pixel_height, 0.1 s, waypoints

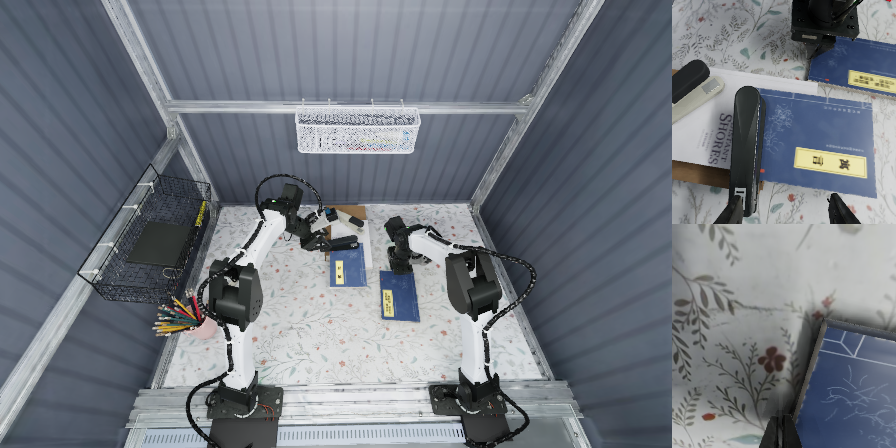R 218 895 510, 0 99 10, 11 10 -99, 0. L -33 729 524, 69 72 10, 16 -1 -99, 51. Camera 913, 0 78 63, 100 0 0

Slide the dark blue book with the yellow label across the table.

R396267019499501500500 L327240183500500500501
